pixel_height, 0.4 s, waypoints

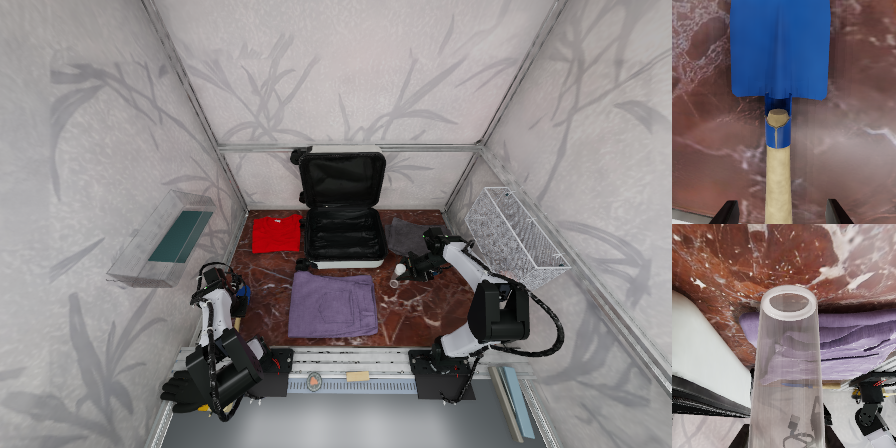R 235 754 381, -66 75 0, 0 0 -100, 34. L -379 823 263, -16 98 8, 98 15 9, 44. Camera 892, -1 77 64, 100 1 0

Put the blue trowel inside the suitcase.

R399264173527479482489 L237315031501503494499
